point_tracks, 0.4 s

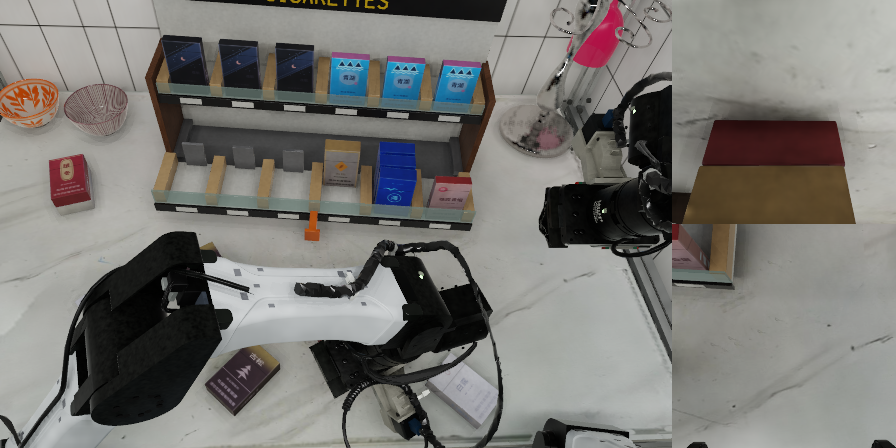R 292 -1 669, -5 11 99, 100 0 5, 68. L 25 174 733, -22 32 92, -86 38 -34, 83. Camera 742, 5 -59 -80
0: (629.6, 210.2, 0.550)
1: (537.7, 223.4, 0.667)
2: (607.1, 223.5, 0.671)
10: (381.4, 342.4, 0.622)
11: (321.8, 370.8, 0.716)
12: (386.4, 335.6, 0.751)

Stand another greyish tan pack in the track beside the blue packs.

0: (629.4, 210.2, 0.550)
1: (537.4, 223.5, 0.667)
2: (607.3, 223.6, 0.671)
10: (382.5, 342.6, 0.628)
11: (323.7, 371.0, 0.722)
12: (387.8, 334.9, 0.756)
